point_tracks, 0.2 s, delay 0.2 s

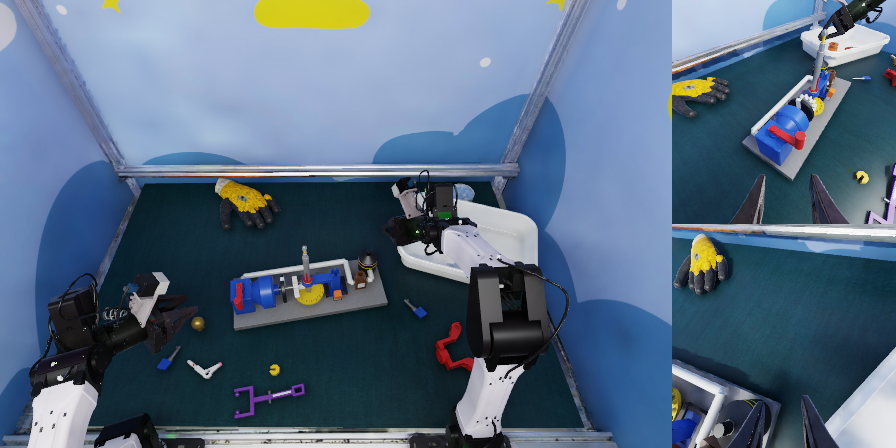R 139 9 972, -52 -2 86, 84 -18 50, 25. L -296 161 754, 65 -27 71, 71 55 -45, 33. Camera 883, 0 -64 -77
0: (424.6, 228.8, 0.869)
1: (383.9, 229.0, 0.961)
2: (397.6, 225.7, 0.983)
10: (122.1, 334.6, 0.669)
11: (193.2, 314.5, 0.743)
12: (178.9, 297.3, 0.766)

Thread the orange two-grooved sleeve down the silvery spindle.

0: (440.4, 225.2, 0.872)
1: (409.4, 227.7, 0.983)
2: (425.8, 228.1, 0.994)
10: (122.1, 334.6, 0.669)
11: (193.2, 314.6, 0.743)
12: (178.9, 297.3, 0.766)
